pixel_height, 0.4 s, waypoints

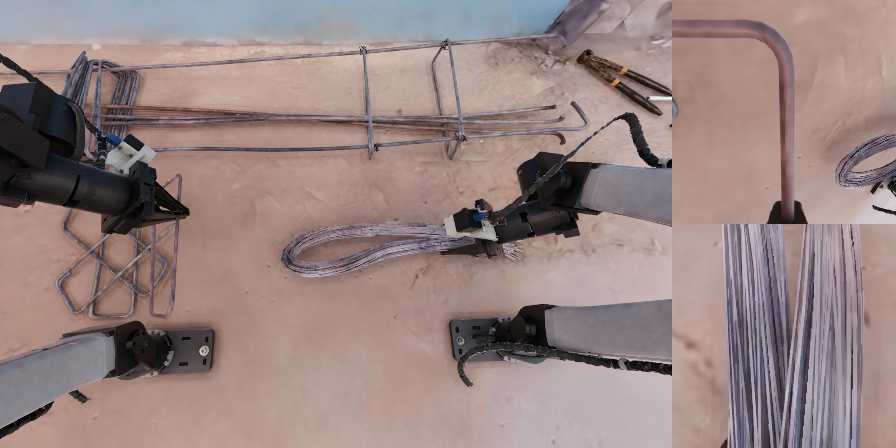R 225 544 129, -72 68 -8, -9 2 100, 43. L -240 457 152, 54 84 3, 78 -51 35, 5. Camera 567, 3 96 28, 100 -3 0

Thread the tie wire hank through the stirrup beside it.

R426234042501507531457 L206211091519532485495
